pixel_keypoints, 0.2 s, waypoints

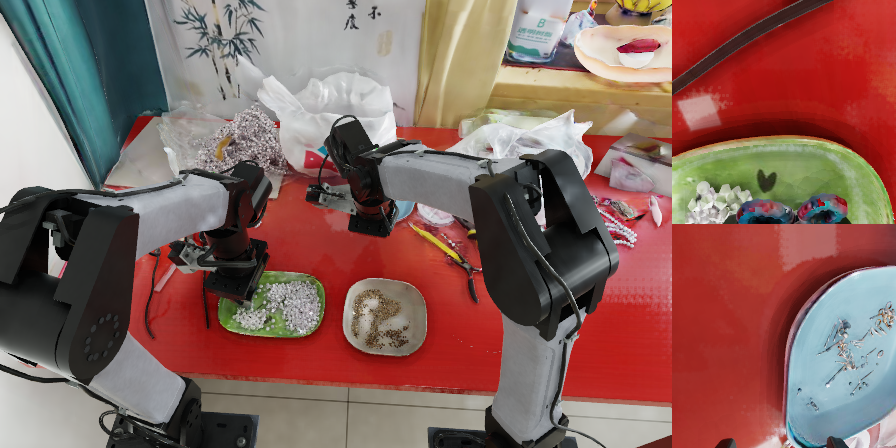R 72 -18 812, 12 18 98, 21 -97 15, 42. L -151 114 751, 1 61 79, 27 -76 59, 41. Camera 699, 0 -60 -80

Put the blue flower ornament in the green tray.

R536463500535511500542459501 L400547505415597489410612522
